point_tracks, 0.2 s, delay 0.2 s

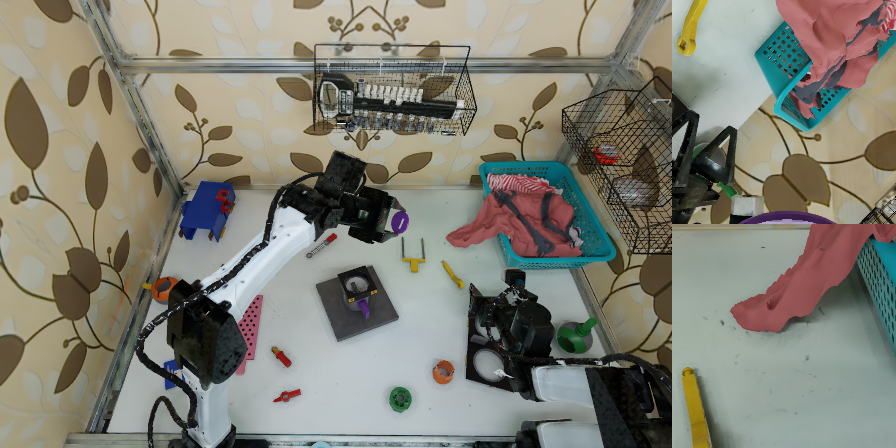R 366 150 904, 2 -55 83, 100 1 -1, 94. L 122 -6 796, 76 15 64, 27 -96 -9, 46. Camera 893, -2 -63 -78
0: (512.1, 328.4, 0.804)
1: (468.9, 288.1, 0.904)
2: (518.1, 288.7, 0.903)
10: (353.0, 211.0, 0.720)
11: (400.2, 205.8, 0.793)
12: (391.0, 236.6, 0.799)

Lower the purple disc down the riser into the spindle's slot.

0: (512.1, 328.4, 0.803)
1: (468.9, 288.0, 0.904)
2: (518.1, 288.6, 0.903)
10: (350.1, 199.0, 0.685)
11: (399.8, 199.1, 0.754)
12: (397.4, 209.1, 0.758)
